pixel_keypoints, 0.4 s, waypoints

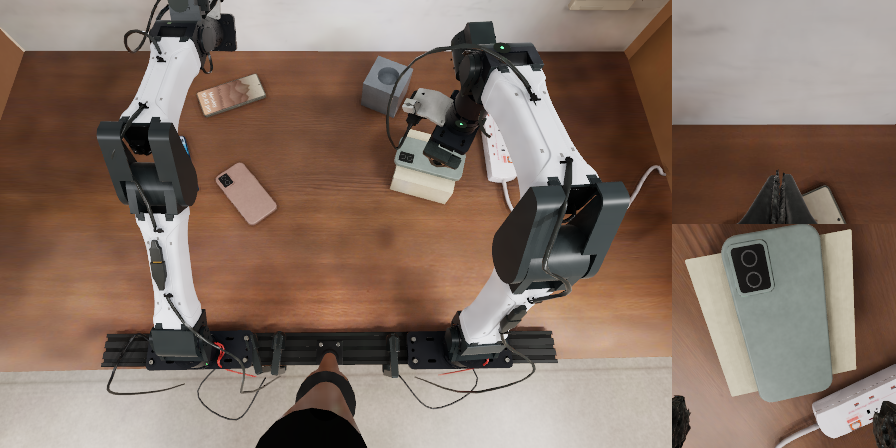R 216 -160 741, 0 20 98, 46 -87 18, 91. L -255 -425 827, -3 -51 86, 100 2 5, 0. Camera 806, 1 -34 -94

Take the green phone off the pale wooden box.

R617329577594416549605350569 L386241615403236604395236605
